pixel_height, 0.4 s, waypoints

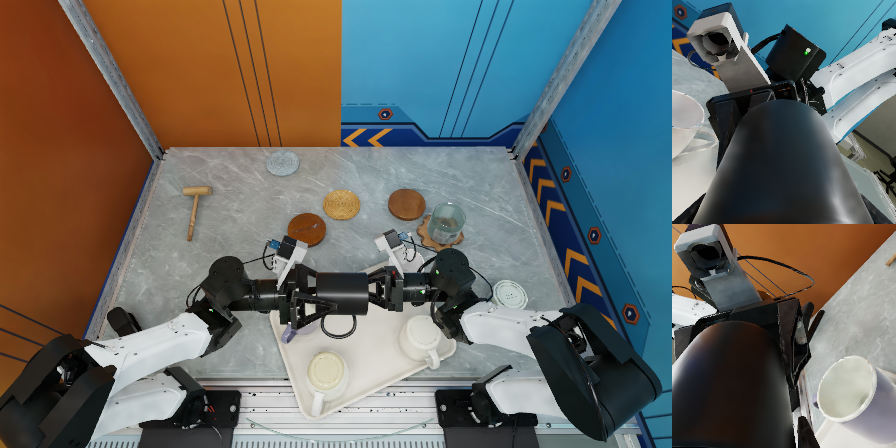R 33 660 284, -100 3 1, 3 76 65, 12. L -15 632 260, 100 2 2, 3 -59 -81, 78. Camera 847, 0 84 55, 100 0 0

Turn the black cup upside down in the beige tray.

R354288186500500500518 L330294215500501500459
